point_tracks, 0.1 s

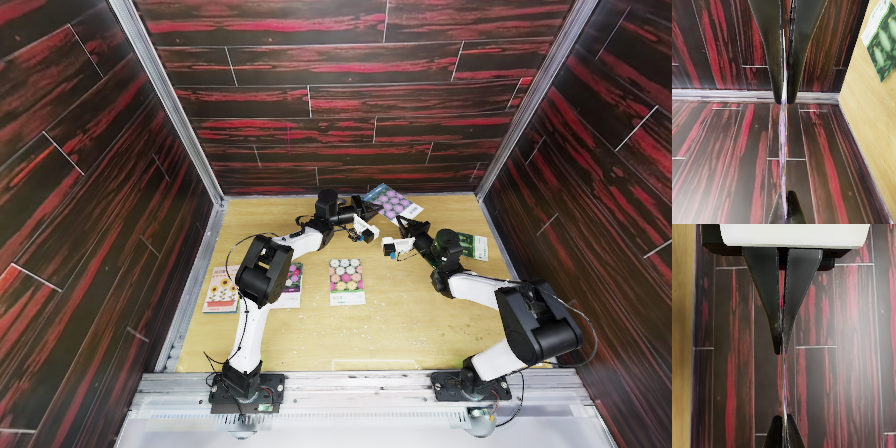R 198 -15 858, -50 -66 56, -2 -64 -77, 4. L 139 -50 889, 96 -20 17, 0 66 76, 3. Camera 892, -2 -63 -78
0: (426.3, 246.5, 0.791)
1: (399.3, 221.6, 0.868)
2: (400.5, 216.6, 0.849)
10: (343.5, 215.7, 0.868)
11: (379.0, 210.9, 0.897)
12: (379.9, 205.8, 0.880)

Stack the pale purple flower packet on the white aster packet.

0: (430.5, 246.8, 0.779)
1: (402.1, 222.5, 0.859)
2: (404.5, 214.2, 0.827)
10: (344.0, 215.9, 0.864)
11: (380.0, 210.8, 0.890)
12: (380.7, 206.5, 0.874)
